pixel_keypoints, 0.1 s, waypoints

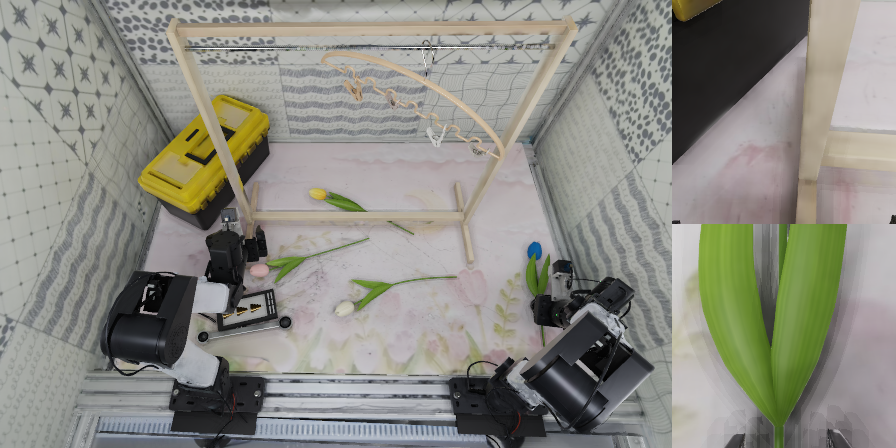R 501 198 919, 7 3 100, 99 11 -7, 37. L -247 21 984, -9 -54 84, 100 -8 5, 92. Camera 921, -1 -51 -86

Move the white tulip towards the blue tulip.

R732638504692620504719625502 L399555500
